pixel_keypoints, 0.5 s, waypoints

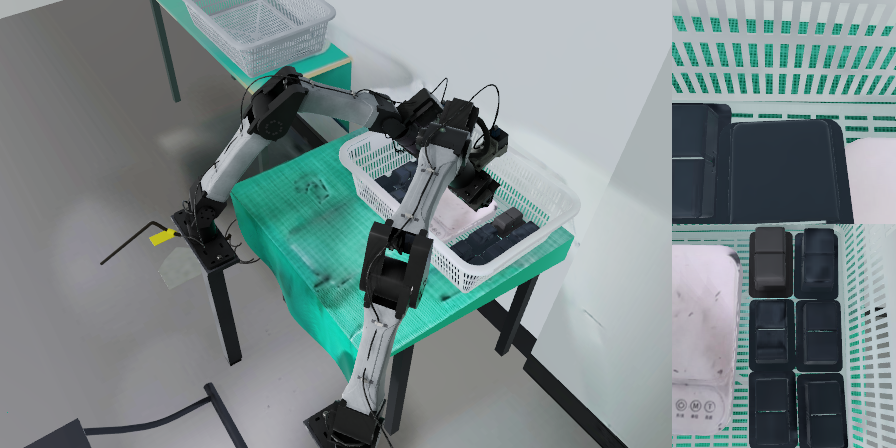R 274 -67 1244, 46 30 84, 60 59 -54, 79. L 243 -170 1521, 56 23 80, 59 56 -57, 35. Camera 1124, 0 -67 -74

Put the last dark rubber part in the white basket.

R618417500618429502655473499 L576370507606401507593386505
